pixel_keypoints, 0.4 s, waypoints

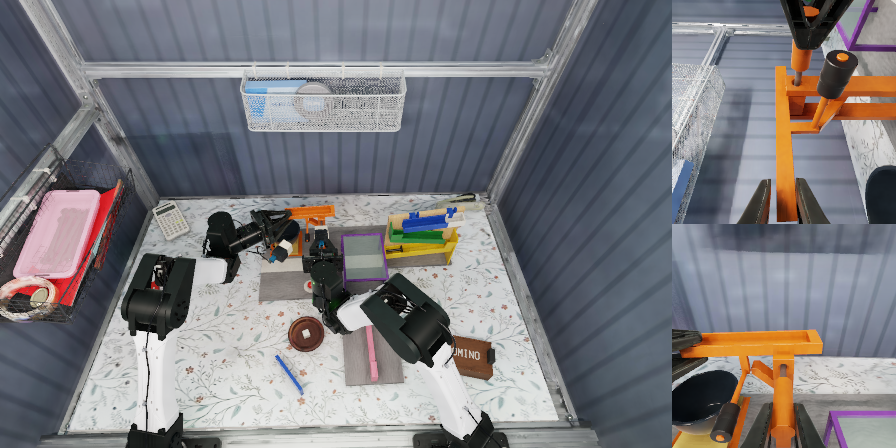R -37 37 972, -5 -77 64, 100 -4 3, 13. L -133 -19 999, 83 -44 34, 1 63 78, 16. Camera 925, -1 -63 -78

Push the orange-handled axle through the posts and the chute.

R487574510482517509489516509 L412519500452495497451484503
